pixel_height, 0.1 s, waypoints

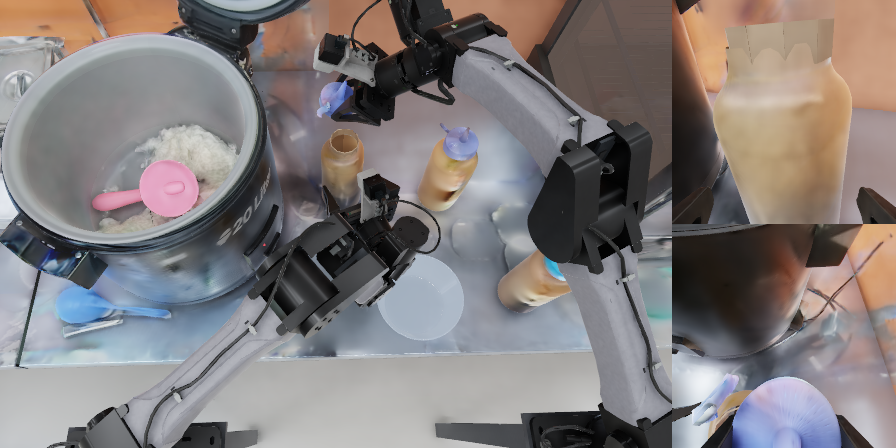R 20 606 483, -70 70 15, 9 -12 99, 57. L 41 765 412, -41 6 91, 91 7 41, 92. Camera 885, 2 92 40, 100 -2 0

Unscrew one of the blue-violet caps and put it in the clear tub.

R341100278499500499460 L359186173506498495499
